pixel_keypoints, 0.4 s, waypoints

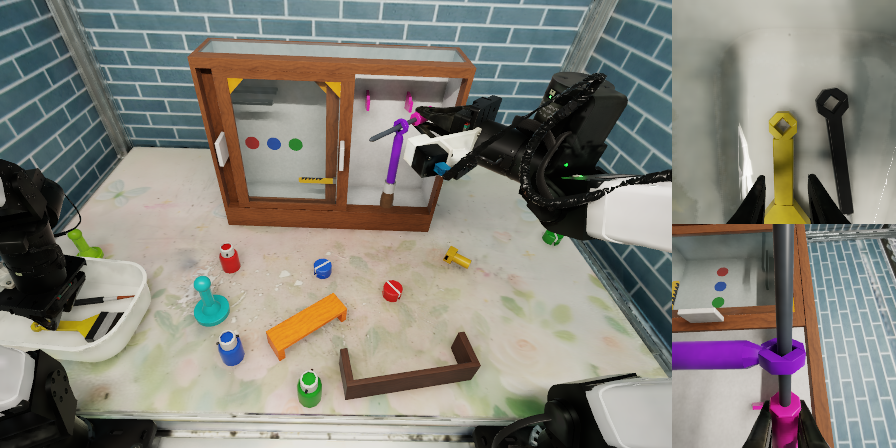R 126 -153 499, -71 -49 51, 5 -76 -65, 18. L -442 145 546, -24 75 61, 2 -63 78, 33. Camera 522, 3 -74 -68

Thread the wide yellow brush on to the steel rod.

R664389500585354491588331509 L205571514237625512216666513
